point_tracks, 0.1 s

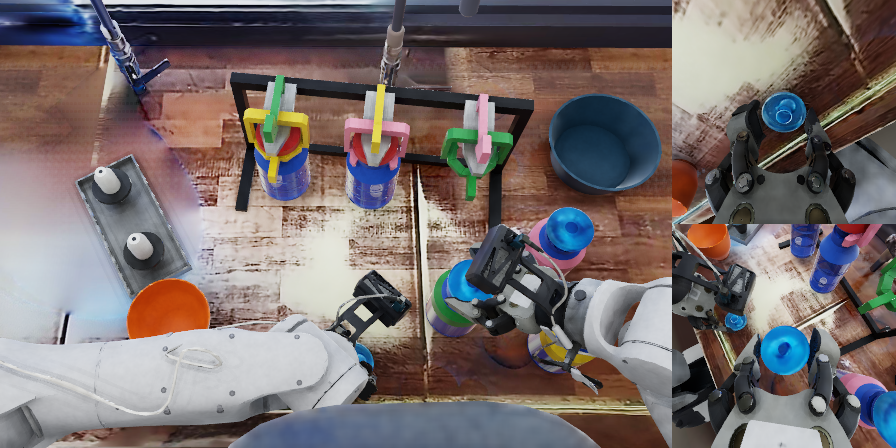R 159 70 793, -70 -17 69, 51 -80 32, 64. L 21 192 871, 19 18 97, 73 63 -26, 57. Camera 893, 0 -38 -92
0: (553.8, 304.3, 0.710)
1: (448.2, 308.0, 0.779)
2: (478.3, 252.3, 0.807)
10: (334.1, 367.7, 0.755)
11: (372.3, 383.5, 0.861)
12: (330.8, 344.8, 0.881)

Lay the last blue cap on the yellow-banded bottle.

0: (552.4, 304.9, 0.714)
1: (449.4, 305.6, 0.785)
2: (475.7, 256.9, 0.810)
10: (333.9, 365.1, 0.742)
11: (371.9, 379.9, 0.849)
12: (331.8, 342.8, 0.868)
